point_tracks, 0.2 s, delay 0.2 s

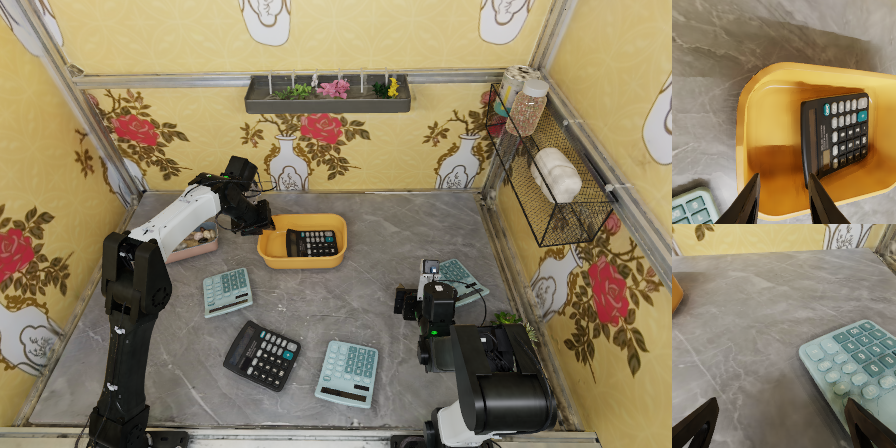R 207 161 917, 2 -34 94, 100 4 -1, 93. L -188 12 994, 32 37 87, 93 -27 -23, 36. Camera 859, -3 -67 -75
0: (430.5, 317.3, 0.804)
1: (397.0, 288.5, 0.918)
2: (442.7, 290.2, 0.917)
10: (241.6, 210.1, 0.890)
11: (275.4, 225.5, 0.988)
12: (256.6, 231.2, 1.001)

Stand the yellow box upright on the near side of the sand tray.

0: (430.5, 317.3, 0.804)
1: (397.0, 288.4, 0.918)
2: (442.7, 290.1, 0.917)
10: (240.7, 210.7, 0.898)
11: (269.5, 227.4, 1.002)
12: (249.7, 230.6, 1.011)
